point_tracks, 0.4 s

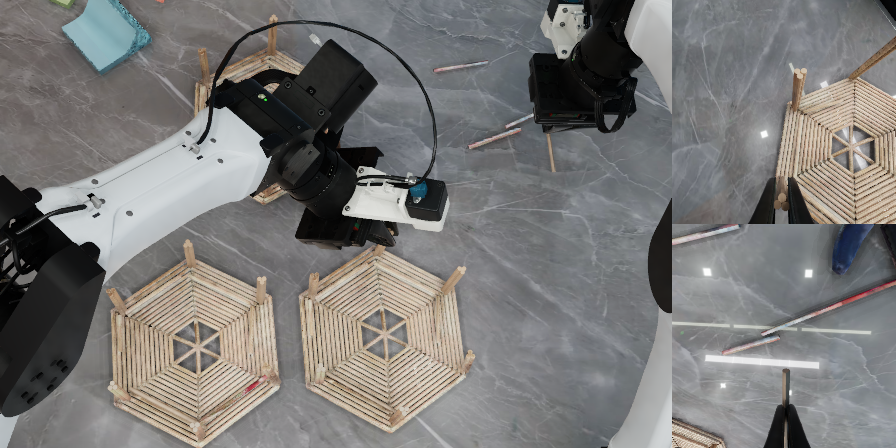R 238 -111 911, -13 34 93, 99 1 14, 4. L 52 10 851, 58 46 67, -33 89 -33, 10. Camera 875, 5 -35 -94
0: (597.9, 66.5, 0.800)
1: (541.1, 122.8, 0.910)
2: (561.5, 123.4, 0.913)
10: (316.5, 175.5, 0.771)
11: (381.6, 246.9, 0.846)
12: (390.4, 221.4, 0.856)

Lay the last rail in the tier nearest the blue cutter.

0: (639.2, 110.4, 0.736)
1: (575.3, 161.8, 0.848)
2: (591.4, 155.0, 0.853)
10: (316.5, 175.6, 0.771)
11: (382.0, 245.8, 0.846)
12: (390.0, 222.7, 0.855)
